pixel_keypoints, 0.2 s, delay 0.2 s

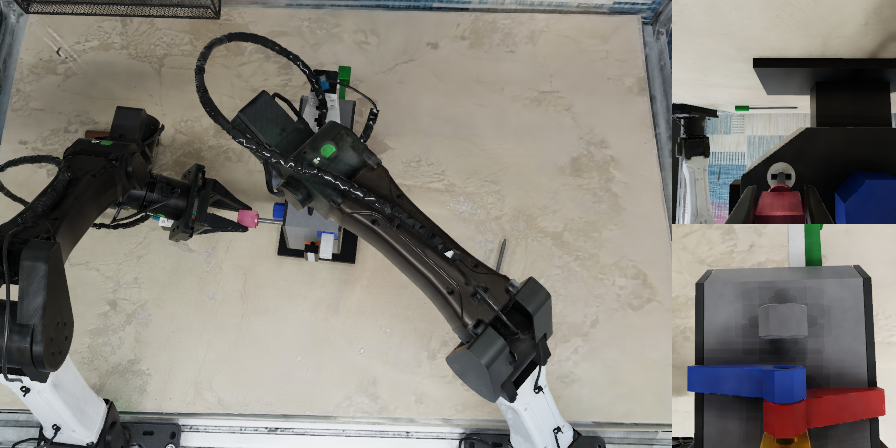R -20 -85 871, 5 -20 98, 99 11 -3, 76. L -140 -9 945, 85 25 46, 11 -94 31, 24. Camera 1002, 1 -30 -95

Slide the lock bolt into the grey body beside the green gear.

R477421500465403499505410501 L341459501422473499417511501
